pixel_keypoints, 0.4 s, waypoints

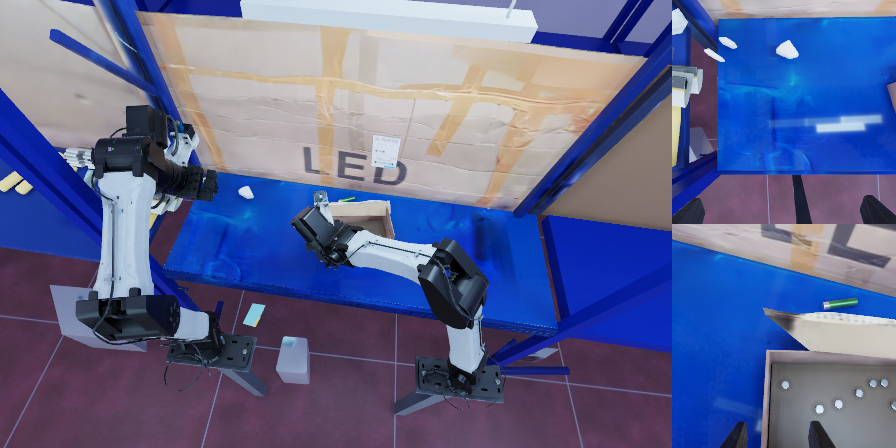R -35 9 960, -10 -25 96, 99 -11 7, 38. L -318 -82 777, 3 9 100, 99 14 -4, 95. Camera 938, 3 -54 -84

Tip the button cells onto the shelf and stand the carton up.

R485523508474502505492499505
